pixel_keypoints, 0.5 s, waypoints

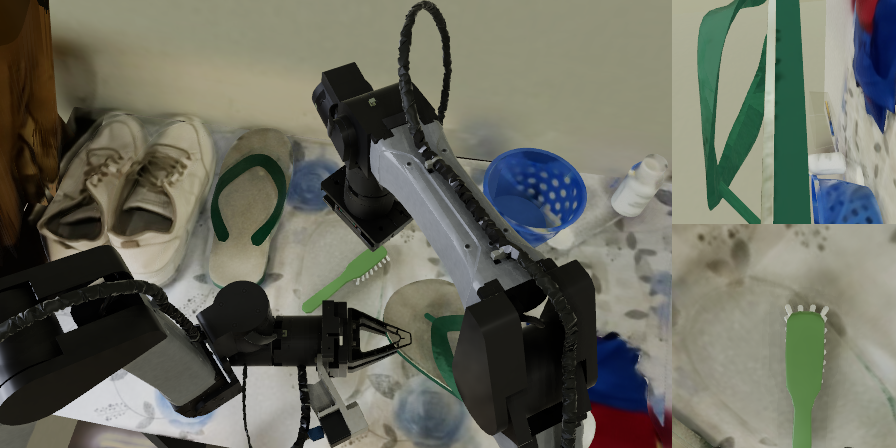R 35 6 810, -3 42 91, 65 70 -30, 49. L 73 132 725, 100 0 0, 0 45 90, 10. Camera 799, 0 -52 -85

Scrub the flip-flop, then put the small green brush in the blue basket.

R533449513514491511547541510 L459674500563677494565670506
